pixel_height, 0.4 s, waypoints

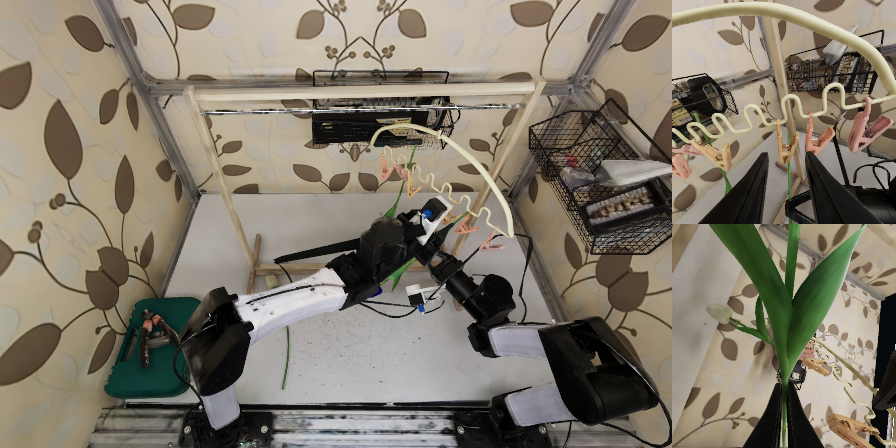R 212 676 472, -58 -11 81, -25 -92 -30, 5. L 212 541 453, 78 3 63, 62 17 -77, 41. Camera 892, -1 77 64, 100 1 0

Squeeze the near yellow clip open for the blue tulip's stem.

R428244243514496500497
